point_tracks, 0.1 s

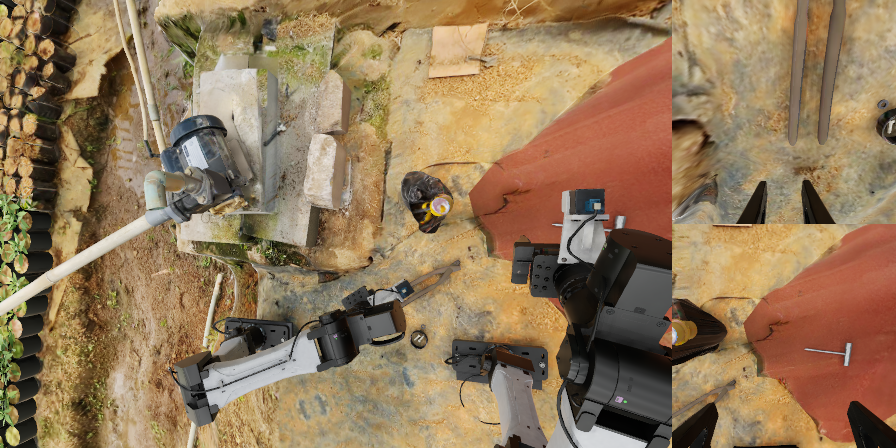R 327 28 514, 28 -45 85, 95 -1 -32, 95. L 96 183 822, 39 -8 92, 54 83 -16, 27. Camera 883, -30 -1 -95
0: (587.3, 293.5, 0.412)
1: (516.7, 242.6, 0.532)
2: (607.1, 243.2, 0.496)
10: (360.4, 319.0, 0.712)
11: (382.7, 311.1, 0.819)
12: (371.6, 293.7, 0.826)

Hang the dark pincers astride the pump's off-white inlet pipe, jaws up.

10: (365.4, 318.8, 0.724)
11: (386.3, 311.8, 0.831)
12: (375.8, 294.4, 0.838)
